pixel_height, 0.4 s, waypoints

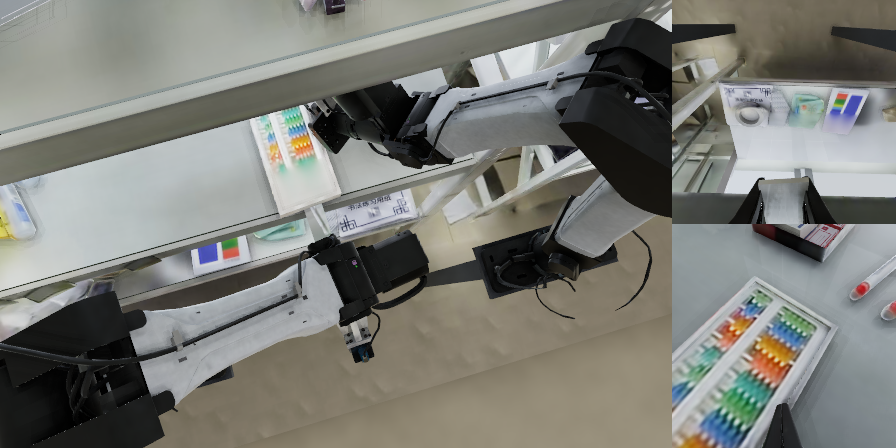R -40 650 305, -61 66 45, 59 0 80, 0. L -1 680 40, -4 99 13, -95 1 -31, 27. Camera 685, 0 98 17, 100 0 0

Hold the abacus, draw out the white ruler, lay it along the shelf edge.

R321118012494500491500 L333274004502499502473
